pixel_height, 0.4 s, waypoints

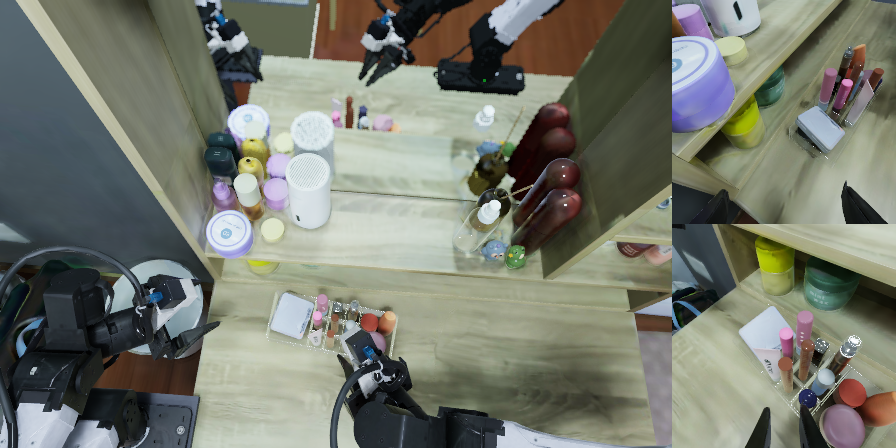R 30 768 107, -50 55 68, 83 6 56, 17. L -200 749 184, 77 48 43, 46 6 -89, 70. Camera 896, 1 92 40, 100 -1 0

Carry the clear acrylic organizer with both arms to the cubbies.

R382347104473567501496 L262332115506553508522
